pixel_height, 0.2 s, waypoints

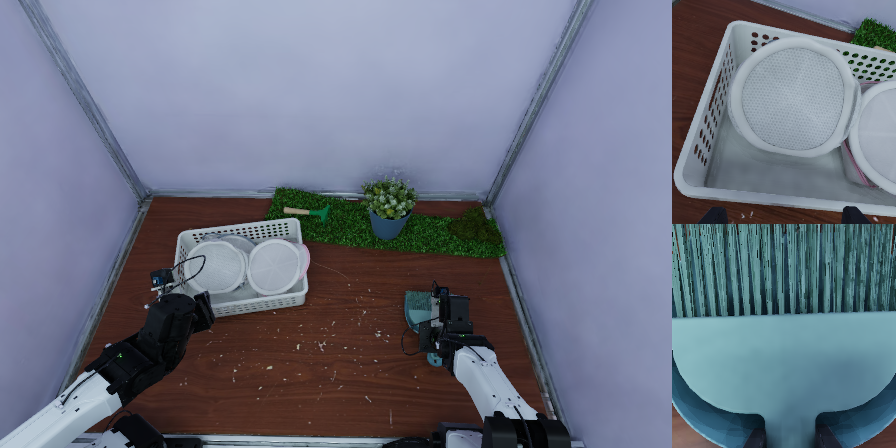R 243 872 363, 4 88 48, 100 0 -8, 27. L -313 735 384, -9 52 85, 96 -18 22, 59. Camera 907, 0 77 63, 100 0 0

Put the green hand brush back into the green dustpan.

R434332036502500500489 L193300173500500500499
